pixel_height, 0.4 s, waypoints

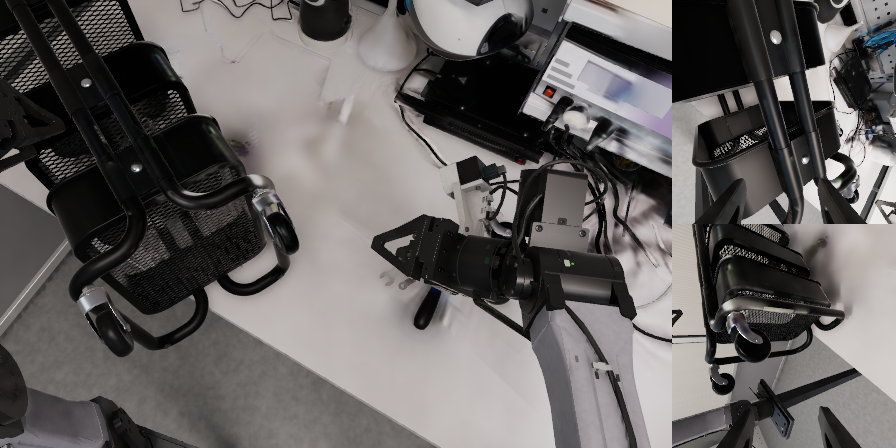R 68 592 238, -75 55 38, 61 79 5, 48. L -338 522 347, 39 80 47, 81 -54 25, 52. Camera 969, 0 91 42, 100 0 0

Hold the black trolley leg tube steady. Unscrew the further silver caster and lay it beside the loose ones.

R300199365506483546497 L050131411496477471496
